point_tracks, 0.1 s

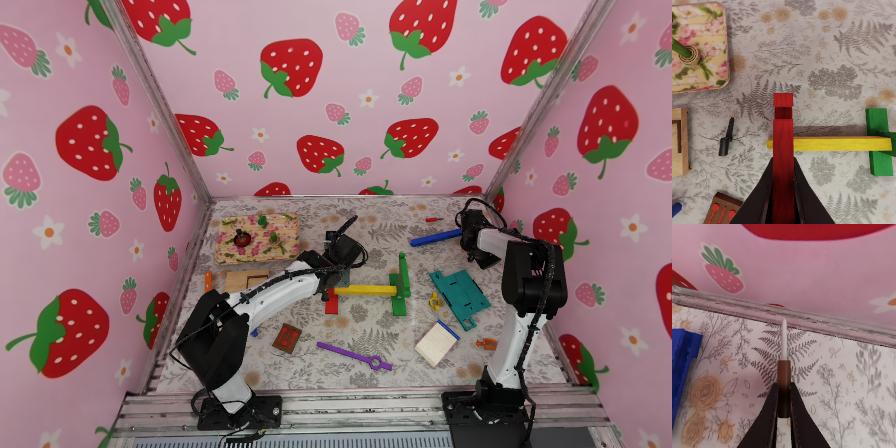R 523 113 998, 68 31 66, 24 76 -61, 13. L -12 144 864, 3 14 99, 100 2 -3, 16. Camera 893, 0 -63 -78
0: (478.5, 248.4, 0.919)
1: (488.7, 253.6, 1.008)
2: (494.2, 261.7, 0.988)
10: (329.8, 274.8, 0.745)
11: (338.0, 273.7, 0.863)
12: (325.5, 273.4, 0.864)

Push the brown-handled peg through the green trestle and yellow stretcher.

0: (478.5, 248.7, 0.916)
1: (489.7, 255.5, 1.001)
2: (493.1, 260.4, 0.989)
10: (330.0, 275.4, 0.746)
11: (335.4, 274.2, 0.864)
12: (328.6, 274.0, 0.865)
